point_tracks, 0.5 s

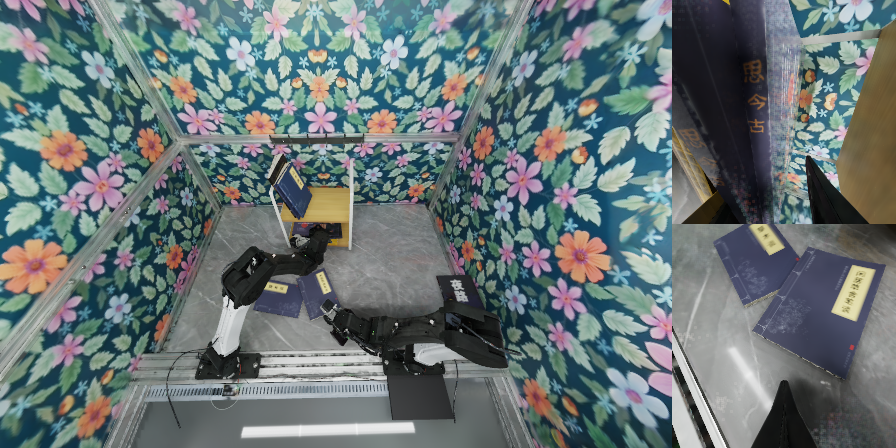R -11 357 814, -55 16 82, 62 -58 53, 0. L -79 34 1003, -3 -53 85, -1 -85 -53, 52. Camera 891, 0 -64 -77
0: (353.1, 329.7, 0.716)
1: (331.2, 324.3, 0.809)
2: (334.6, 319.8, 0.820)
10: (317.3, 248.1, 0.901)
11: (318.1, 224.6, 0.983)
12: (318.8, 238.1, 1.022)

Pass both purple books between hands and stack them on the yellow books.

0: (353.1, 330.0, 0.716)
1: (331.1, 324.6, 0.809)
2: (334.6, 320.1, 0.819)
10: (315.2, 253.6, 0.881)
11: (317.4, 231.3, 0.973)
12: (316.5, 245.6, 1.005)
